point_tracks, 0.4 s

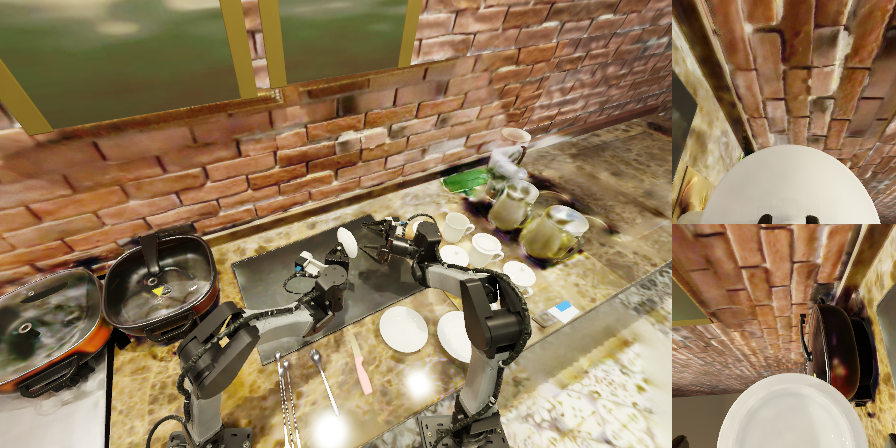R 85 38 880, -93 -26 25, -2 73 68, 88. L 10 69 851, 11 -69 72, 6 -72 -69, 16. Camera 900, 1 -69 -72
0: (403.7, 247.8, 0.850)
1: (365.7, 223.6, 0.843)
2: (362.7, 248.9, 0.916)
10: (334.7, 282.1, 0.765)
11: (339.7, 243.7, 0.838)
12: (338.9, 251.9, 0.863)

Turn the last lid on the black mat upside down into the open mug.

0: (404.2, 246.3, 0.839)
1: (365.9, 221.7, 0.830)
2: (362.6, 246.6, 0.906)
10: (334.4, 280.1, 0.755)
11: (339.3, 242.7, 0.832)
12: (339.0, 247.2, 0.846)
